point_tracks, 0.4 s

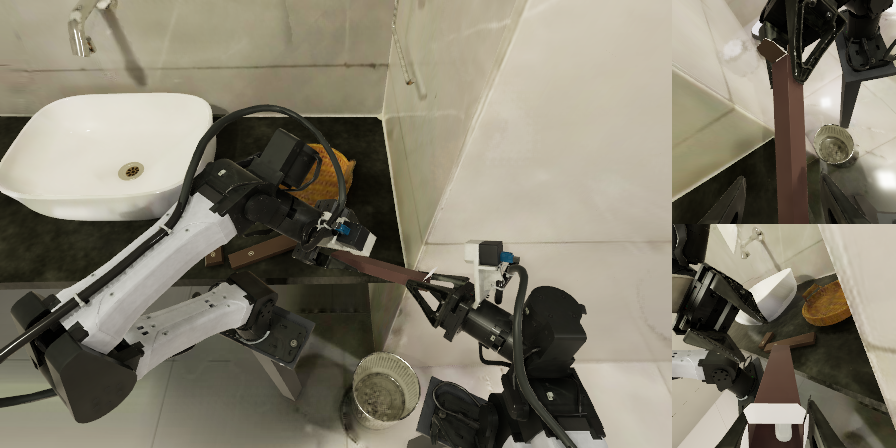R 133 93 578, -74 -45 50, 62 -16 77, 36. L 34 45 590, 78 44 44, -40 90 -20, 51. Camera 705, 0 -56 -83
0: (491.6, 326.8, 0.518)
1: (411.5, 287.5, 0.557)
2: (427.0, 277.5, 0.600)
10: (295.6, 218.3, 0.537)
11: (348.3, 271.8, 0.583)
12: (365.3, 232.0, 0.597)

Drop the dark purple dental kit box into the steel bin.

0: (497.5, 323.0, 0.502)
1: (422.9, 273.4, 0.559)
2: (430.5, 281.9, 0.594)
10: (302.1, 218.8, 0.536)
11: (354.6, 270.8, 0.585)
12: (369.7, 230.2, 0.601)
